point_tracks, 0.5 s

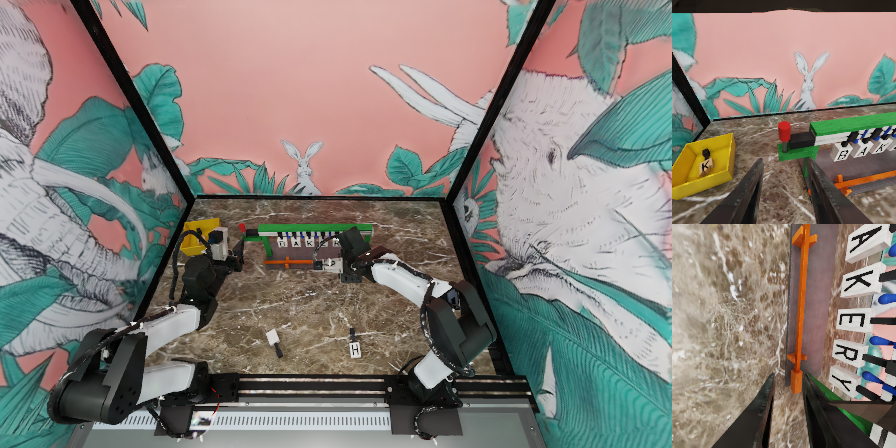R 21 141 891, -29 20 94, -2 -98 20, 30. L -316 55 852, 14 -68 72, 99 12 -8, 46. Camera 897, 1 -63 -78
0: (355.5, 264.9, 0.779)
1: (342.5, 274.8, 0.886)
2: (342.2, 259.5, 0.896)
10: (217.1, 272.5, 0.765)
11: (244.8, 242.9, 0.849)
12: (224.6, 240.2, 0.854)

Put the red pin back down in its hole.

0: (355.5, 264.9, 0.779)
1: (342.6, 274.9, 0.886)
2: (342.2, 259.5, 0.896)
10: (216.6, 272.7, 0.763)
11: (244.4, 242.7, 0.846)
12: (224.1, 240.0, 0.851)
